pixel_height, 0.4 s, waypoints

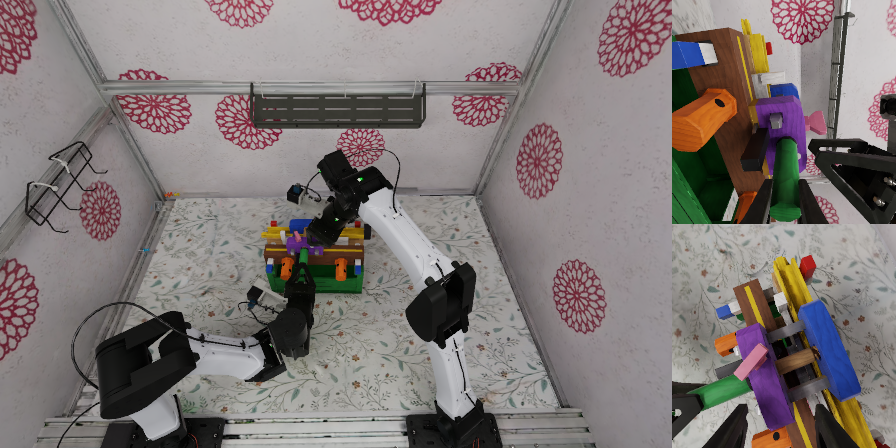R -54 640 502, -48 86 18, 39 2 92, 49. L -86 683 426, 1 0 100, 13 -99 0, 20. Camera 881, -1 77 64, 100 1 0

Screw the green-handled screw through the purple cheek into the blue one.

R316234241500500500501 L303267199501499577496
